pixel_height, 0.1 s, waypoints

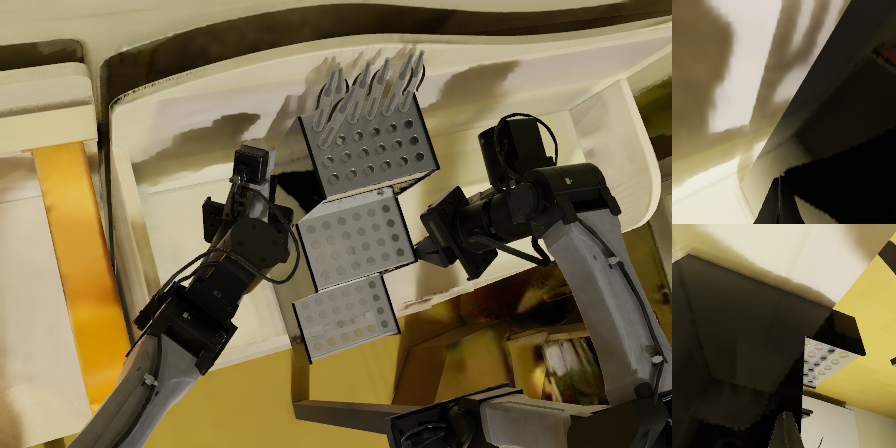R 356 845 172, -40 91 -11, 59 16 -79, 0. L 161 828 239, 40 42 81, 90 -33 -27, 0. Camera 1025, 28 94 22, 96 -28 0

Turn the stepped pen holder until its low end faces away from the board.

R414248166500499500500 L267199198500502499500
